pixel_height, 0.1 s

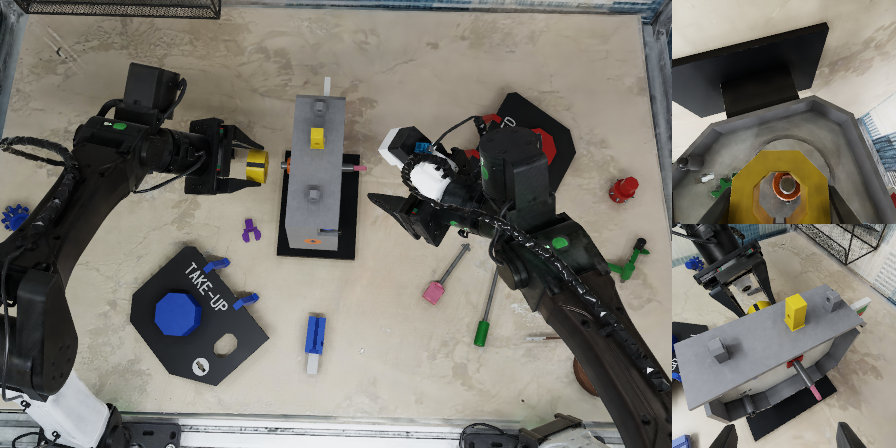R 74 749 294, -72 52 47, 53 -3 85, 57. L -113 862 361, 73 67 14, 7 -27 96, 46. Camera 1002, 1 95 30, 100 -1 0

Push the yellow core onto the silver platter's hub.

R391180254500500500501 L260163139495498499454
